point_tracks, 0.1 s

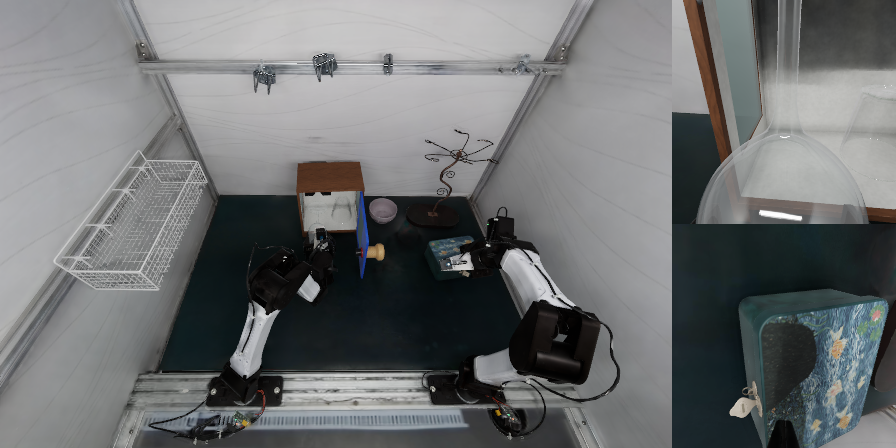R 411 126 884, -9 25 97, -15 -96 23, 0. L -67 39 992, -17 -76 63, 98 -9 16, 66. Camera 883, 1 -64 -77
0: (485.8, 258.1, 0.768)
1: (463.8, 265.8, 0.881)
2: (462.2, 259.7, 0.886)
10: (322.1, 262.8, 0.916)
11: (329.0, 233.7, 0.999)
12: (305.7, 236.0, 0.985)

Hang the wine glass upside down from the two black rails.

10: (322.7, 261.3, 0.912)
11: (330.3, 231.1, 0.986)
12: (308.3, 233.3, 0.979)
